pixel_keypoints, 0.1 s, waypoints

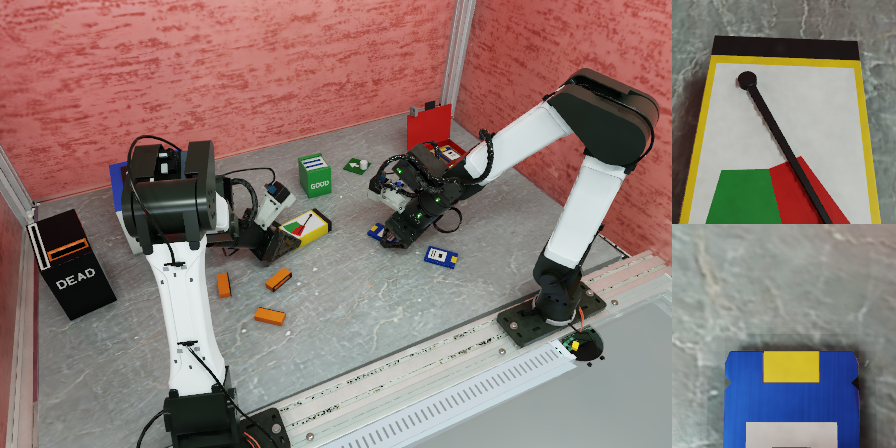R 121 23 999, -41 43 80, 60 -54 59, 62. L -104 25 991, 65 6 76, 63 52 -58, 60. Camera 701, -1 -74 -67

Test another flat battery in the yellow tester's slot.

R587478501548530505565504497 L405515501459532504441506498
